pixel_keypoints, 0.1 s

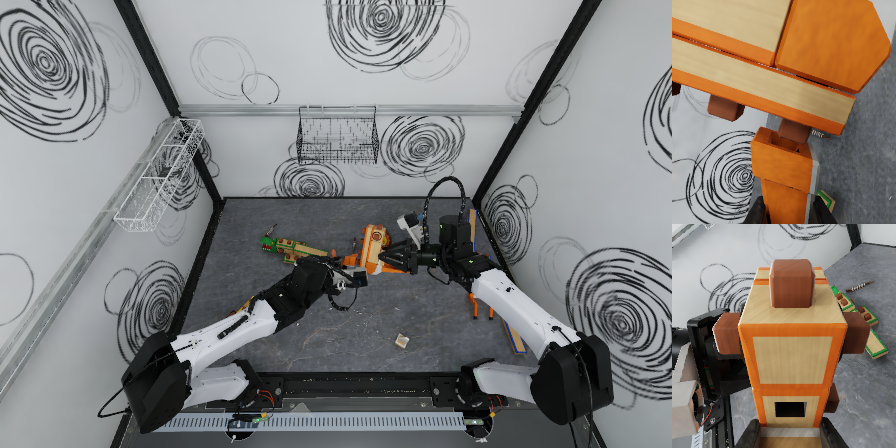R 130 80 742, -94 1 34, 32 -31 89, 31. L 18 110 784, 52 -33 79, 18 94 28, 24. Camera 886, 1 -64 -77

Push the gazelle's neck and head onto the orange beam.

R595545501546547508548539494 L482589500508565498505550502
